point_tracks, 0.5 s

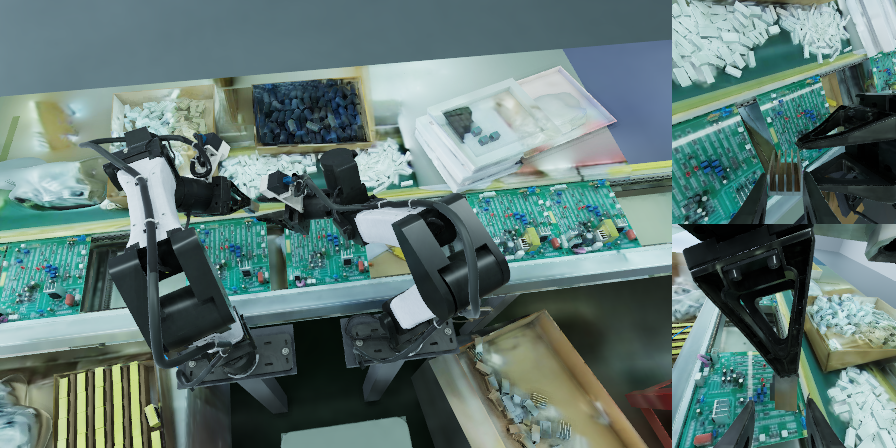R -142 -30 839, -96 5 28, 5 -93 36, 34. L -184 -42 824, 57 7 82, 82 -5 -57, 23. Camera 1106, 1 -49 -87
0: (321.7, 204.8, 0.806)
1: (261.7, 221.5, 0.829)
2: (264.8, 196.1, 0.849)
10: (186.2, 194.5, 0.726)
11: (247.8, 201.4, 0.811)
12: (232.1, 203.1, 0.836)

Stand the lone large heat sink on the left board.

0: (346.4, 208.3, 0.794)
1: (285.6, 212.2, 0.832)
2: (295.5, 188.2, 0.853)
10: (182.4, 220.8, 0.705)
11: (229.6, 228.4, 0.814)
12: (214.2, 230.3, 0.823)
